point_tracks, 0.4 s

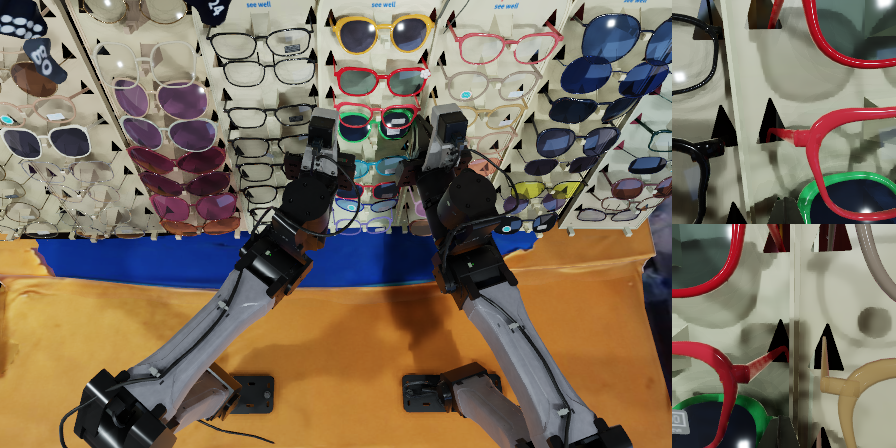R 127 -156 642, -20 -92 35, 98 -17 12, 0. L -8 -151 639, 19 -92 35, 98 19 -4, 0. Camera 903, 2 -33 -94
0: (440.0, 192.3, 0.600)
1: (411.7, 124.4, 0.641)
2: (424.1, 122.6, 0.643)
10: (314.8, 195.7, 0.597)
11: (337.1, 127.2, 0.638)
12: (324.3, 124.9, 0.639)

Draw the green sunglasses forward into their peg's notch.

0: (435.2, 203.5, 0.602)
1: (394.5, 137.0, 0.632)
2: (406.3, 132.8, 0.635)
10: (323.1, 206.7, 0.589)
11: (354.9, 137.0, 0.622)
12: (342.3, 133.0, 0.623)
